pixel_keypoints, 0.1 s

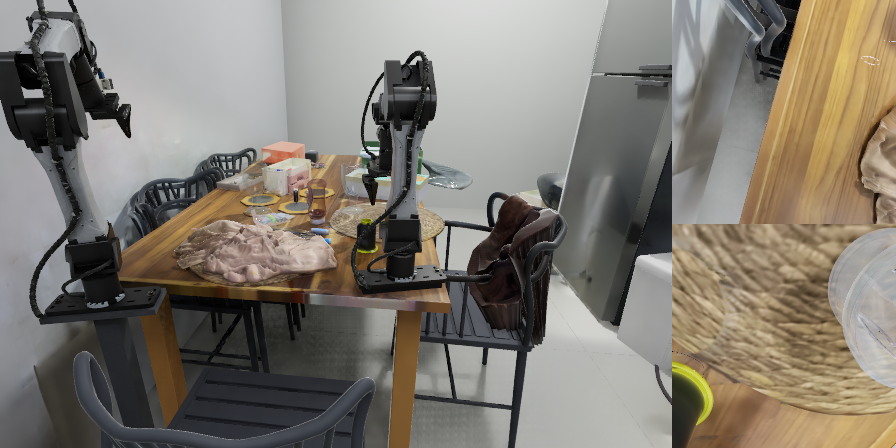R 145 -69 1067, 1 93 36, 94 -13 32, 91. L -548 -215 912, -5 65 76, 99 -7 13, 93. Camera 451, 0 -93 -37

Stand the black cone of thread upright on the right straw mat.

R547394470526463470565457471 L250297500
